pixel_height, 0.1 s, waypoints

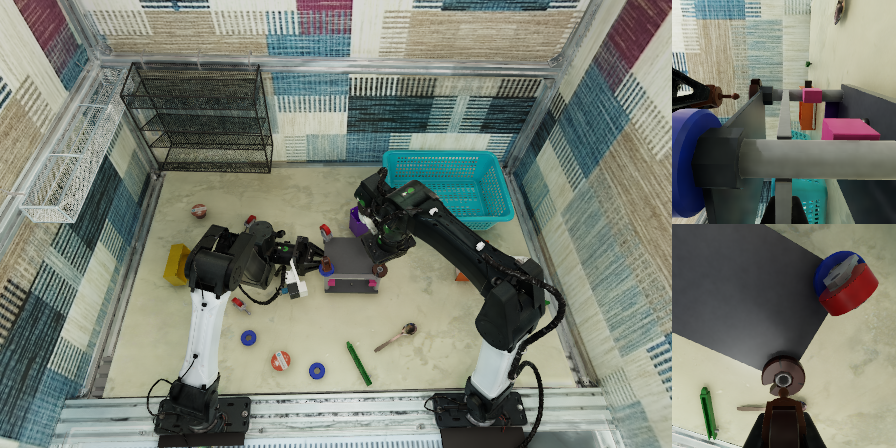R 118 804 470, -5 99 12, 90 -1 44, 19. L -3 901 514, 99 0 -16, 0 100 1, 6. Camera 982, 1 82 57, 100 -1 0

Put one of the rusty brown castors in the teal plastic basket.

R382257183501499500481 L330262074497496501494
